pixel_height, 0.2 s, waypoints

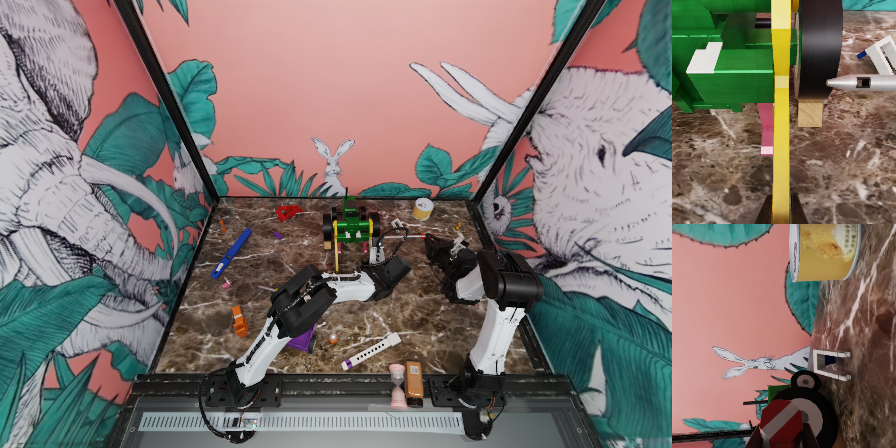R 349 792 590, -31 9 95, 0 99 -10, 18. L 140 817 513, -5 51 86, 100 1 5, 8. Camera 880, 1 77 63, 100 -2 0

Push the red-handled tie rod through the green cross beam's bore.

R428237091501500500482 L372258069503499499492
